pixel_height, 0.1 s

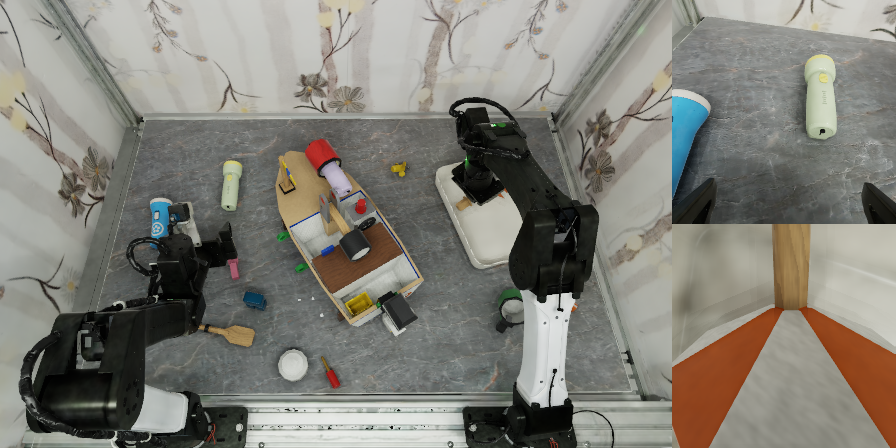R 324 820 484, 24 96 11, 51 -3 -86, 12. L -289 796 382, -5 46 89, 99 -6 9, 101. Camera 858, 0 89 45, 100 0 0

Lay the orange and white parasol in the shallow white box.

R474197031501502497488
